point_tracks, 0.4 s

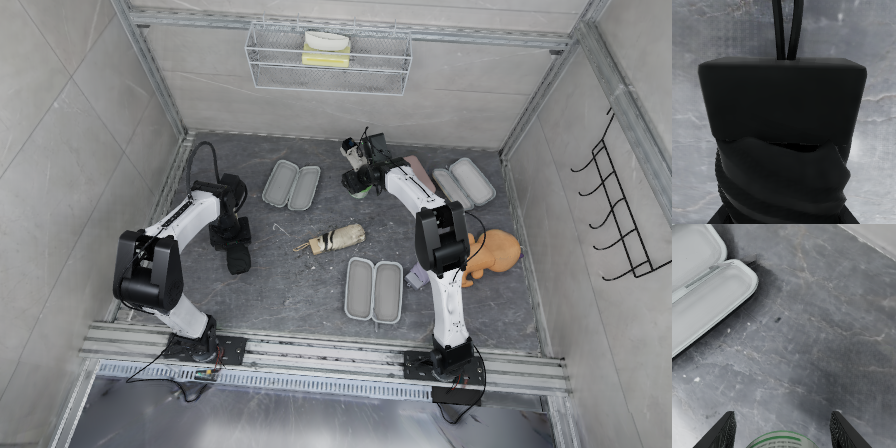R 50 -139 1122, -40 -2 91, 80 -50 34, 60. L -277 61 1019, -2 51 86, 96 -22 15, 48. Camera 985, 2 -51 -86
0: (371.6, 174.6, 1.012)
1: (342.1, 184.6, 1.108)
2: (362.4, 172.8, 1.135)
10: (226.4, 224.0, 0.916)
11: (248.9, 243.2, 1.024)
12: (224.3, 248.8, 1.014)

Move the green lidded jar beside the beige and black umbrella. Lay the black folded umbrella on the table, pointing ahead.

0: (355.2, 183.0, 1.011)
1: (336.6, 185.5, 1.121)
2: (347.8, 181.3, 1.130)
10: (204.5, 224.8, 0.914)
11: (221.4, 246.4, 1.018)
12: (212.5, 247.3, 1.016)
